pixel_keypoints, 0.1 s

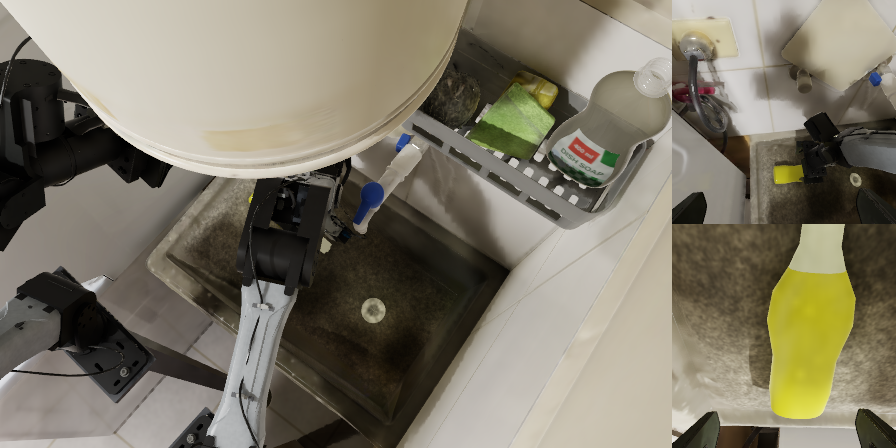R -86 -42 1180, -34 3 94, -58 78 -23, 84. L -212 -133 723, 56 -41 72, 74 64 -21, 92. Camera 1124, 0 -32 -95

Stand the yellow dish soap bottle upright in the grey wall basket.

R473474509472452510439513506 L244384500361383499298297500
